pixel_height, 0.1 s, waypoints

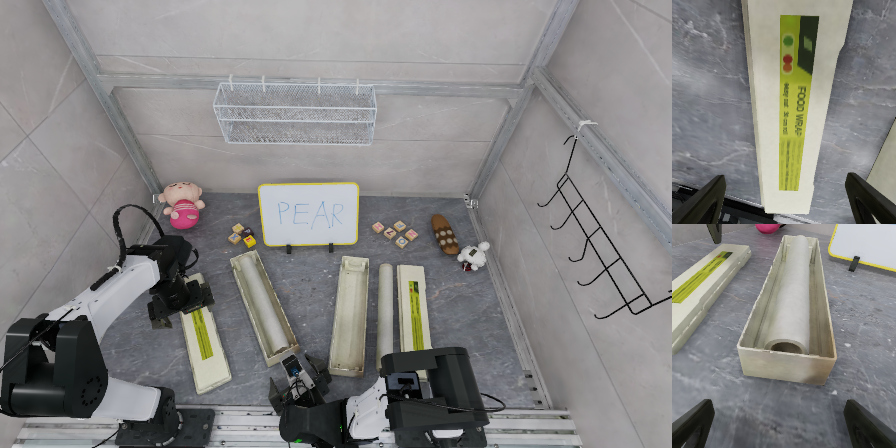R -89 821 232, -51 40 76, 83 -3 56, 92. L -347 782 348, 0 100 -4, 88 2 47, 93. Camera 869, 2 77 64, 100 -2 0

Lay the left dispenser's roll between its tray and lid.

R290372043497498502501 L203306107503503500501
